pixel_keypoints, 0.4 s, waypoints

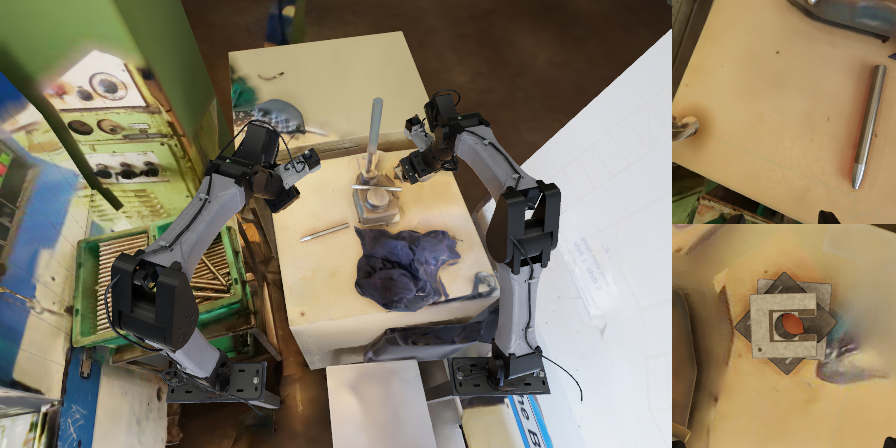R 220 -140 1000, -14 20 97, 89 -39 22, 91. L -103 -76 879, 33 4 94, 53 82 -22, 35. Camera 908, -1 -46 -89

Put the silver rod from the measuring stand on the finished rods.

R610392474571429477609404479 L450430549481456538475429535
